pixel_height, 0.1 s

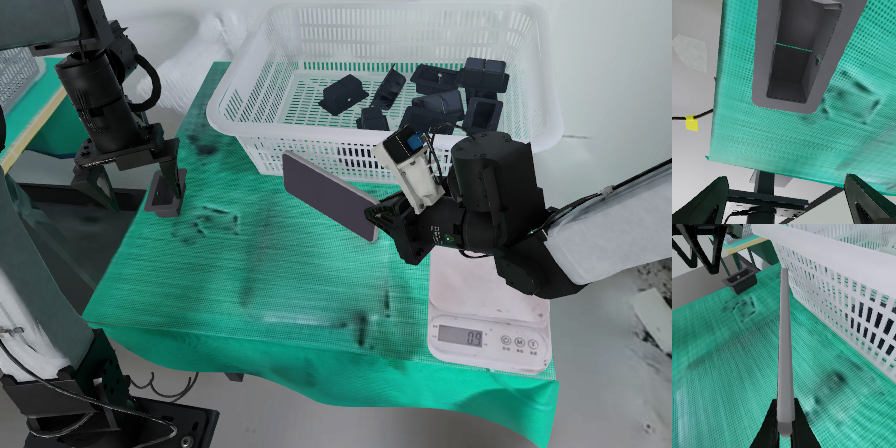R 7 483 381, -75 42 52, 62 17 76, 9. L -307 474 423, 7 96 -27, 97 -1 23, 85. Camera 565, -7 79 60, 100 9 0

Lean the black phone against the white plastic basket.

R379212072501500499491 L146198091500500500499
